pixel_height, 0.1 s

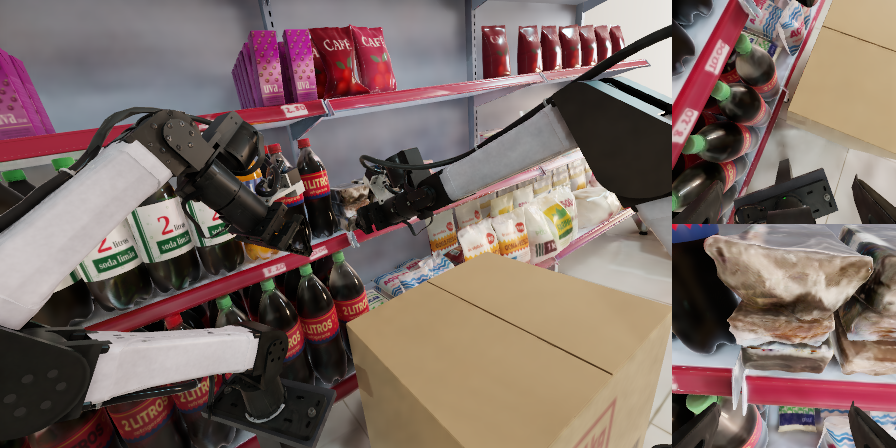R 59 214 669, -43 38 82, 88 -3 47, 88. L -118 168 447, 36 82 45, 77 0 -63, 91. Camera 827, -6 30 95, 98 18 0

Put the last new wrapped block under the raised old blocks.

R390203657507501508501 L288247659500500500501
